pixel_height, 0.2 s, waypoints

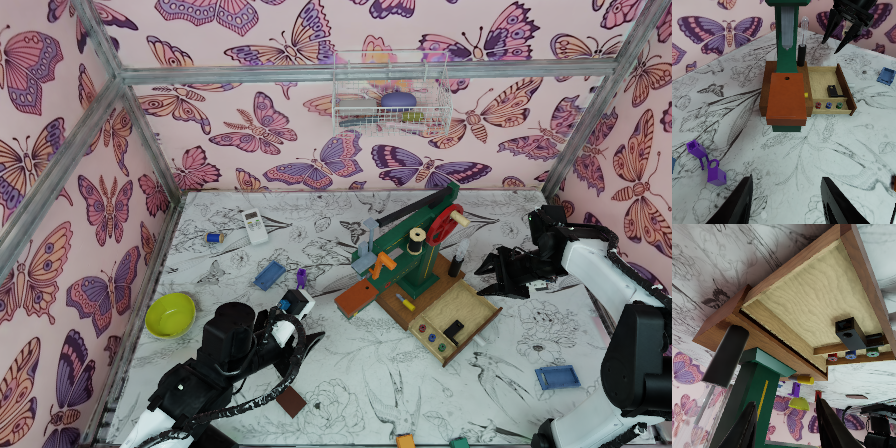R 310 752 449, -51 84 21, -4 22 -97, 41. L -58 668 310, 68 44 58, 64 1 -77, 50. Camera 880, -1 77 64, 100 2 0

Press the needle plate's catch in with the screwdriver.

R484267151494510518501 L310326212500500500501
